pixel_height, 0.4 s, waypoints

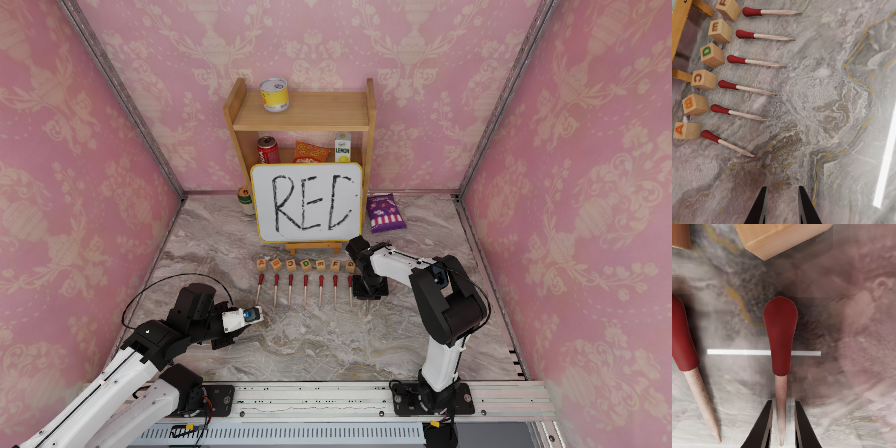R 96 861 399, 1 100 3, 100 -1 1, 16. L -243 762 287, 48 77 42, 27 32 -91, 22. Camera 874, 0 78 63, 100 1 0

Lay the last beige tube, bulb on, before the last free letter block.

R379296070504494501499 L246321112500500500499
